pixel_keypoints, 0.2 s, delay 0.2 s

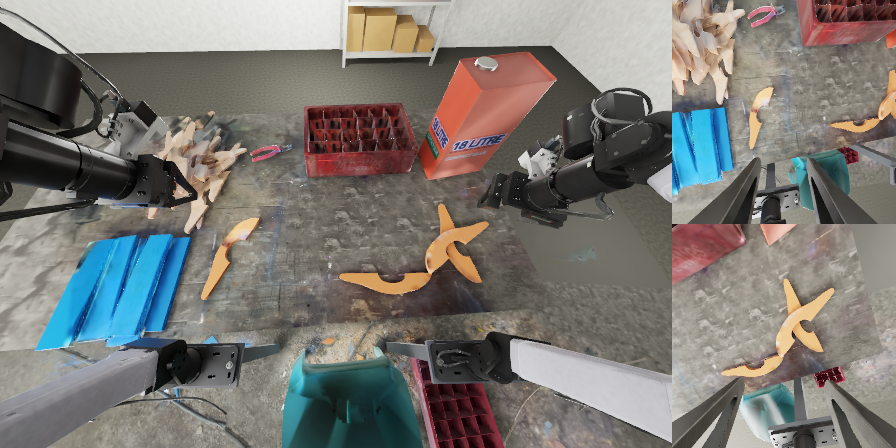R 356 -31 463, 0 21 98, 94 33 -7, 82. L -274 -51 371, 14 9 99, 99 0 -14, 49. Camera 683, 2 -46 -89

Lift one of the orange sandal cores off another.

R690460653629474620670502607 L288439546384463521354465533
